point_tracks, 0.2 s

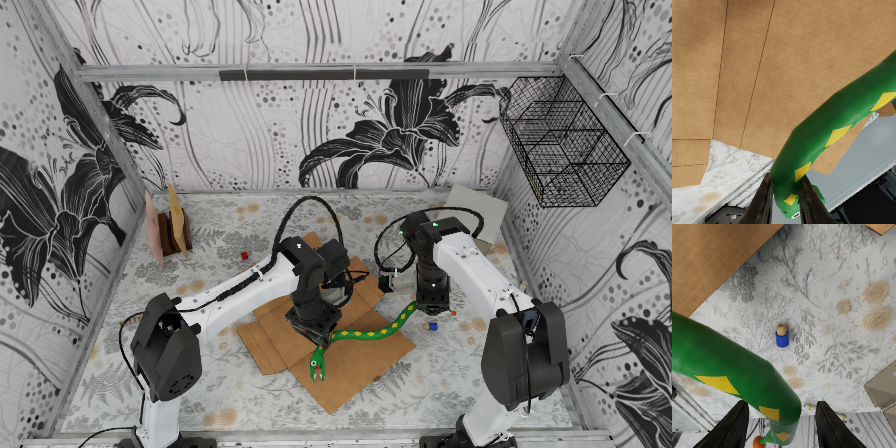R 218 178 858, 18 63 75, 12 -77 62, 48. L -28 250 795, 21 82 53, 78 18 -60, 20. Camera 910, 0 -63 -78
0: (432.5, 274.0, 0.768)
1: (432.3, 315.9, 0.837)
2: (431.2, 289.0, 0.880)
10: (308.3, 301.5, 0.732)
11: (329.8, 345.7, 0.783)
12: (315.4, 338.8, 0.807)

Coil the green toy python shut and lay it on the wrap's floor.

0: (432.5, 274.0, 0.768)
1: (431.9, 307.4, 0.850)
2: (431.5, 297.0, 0.866)
10: (308.2, 301.5, 0.732)
11: (326.1, 343.9, 0.789)
12: (318.9, 340.4, 0.801)
